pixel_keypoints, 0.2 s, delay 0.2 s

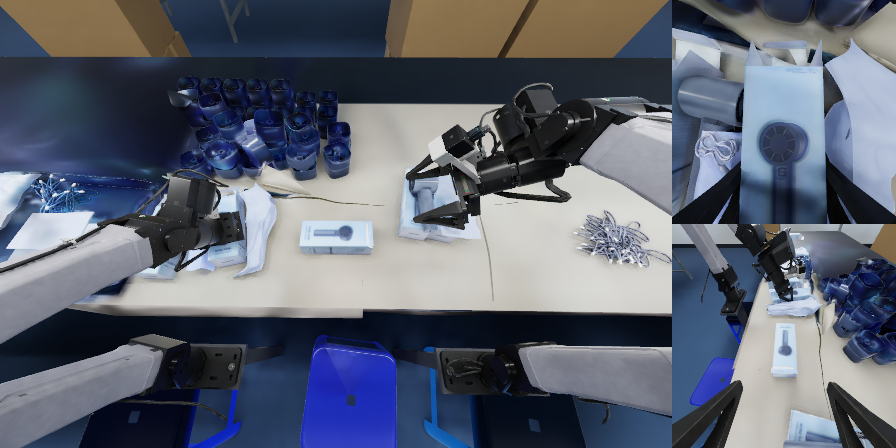R 147 -52 405, -86 22 46, 2 -88 47, 91. L -284 13 569, -12 -3 99, 97 -21 12, 70. Camera 555, -1 -46 -89

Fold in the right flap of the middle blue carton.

R658426500585500497576420503 L344506289397498336358507340
